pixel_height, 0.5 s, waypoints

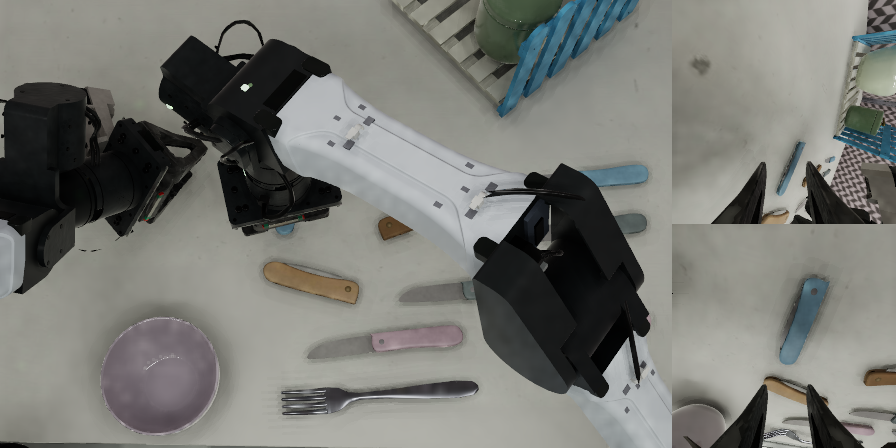R -62 799 282, -2 100 -1, 97 2 25, 35. L -160 804 343, 55 66 51, 51 -75 42, 36. Camera 853, -1 95 32, 100 1 0

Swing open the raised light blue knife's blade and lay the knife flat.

R284220044500500497501 L184145067508500498501
